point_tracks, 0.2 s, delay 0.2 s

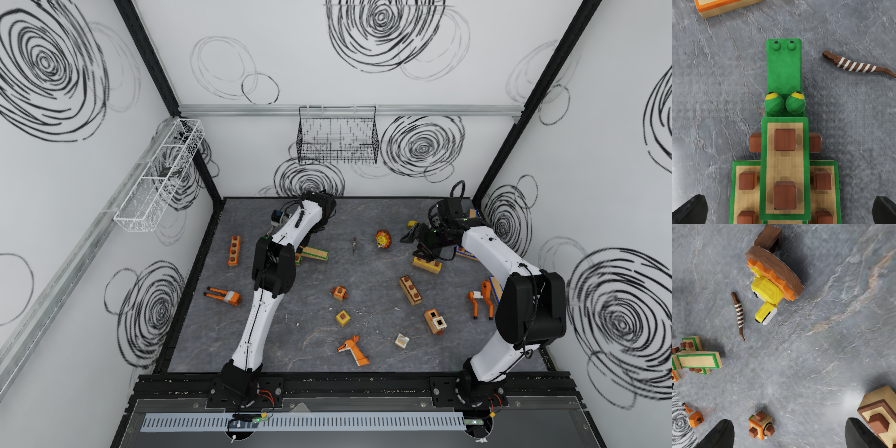R 243 72 906, -50 25 83, 71 66 23, 63. L -160 54 988, -59 40 70, 22 -76 62, 91. Camera 886, 1 -64 -77
0: (439.4, 238.4, 0.807)
1: (401.5, 237.8, 0.897)
2: (418.0, 254.1, 0.916)
10: (308.8, 226.0, 0.904)
11: (296.1, 227.3, 1.023)
12: (286.1, 251.7, 0.954)

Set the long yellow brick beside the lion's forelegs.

0: (454.5, 239.8, 0.821)
1: (424.1, 240.3, 0.936)
2: (433.1, 263.7, 0.911)
10: (308.9, 225.9, 0.903)
11: (296.2, 227.6, 1.021)
12: (286.3, 252.0, 0.952)
